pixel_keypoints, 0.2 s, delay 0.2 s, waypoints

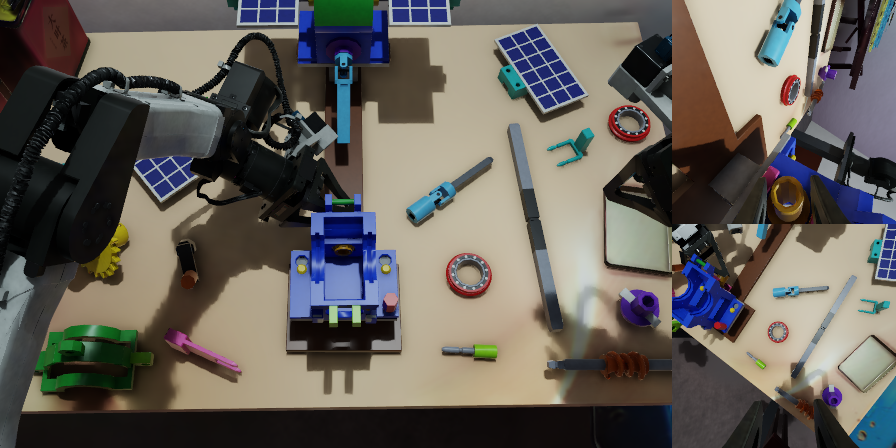R 275 -40 619, -37 11 92, 80 -46 38, 36. L 6 -13 840, 84 44 33, 50 -37 -78, 32. Camera 856, -1 -41 -91

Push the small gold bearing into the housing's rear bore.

R887400499773455502808419498 L409409491502462495484483491
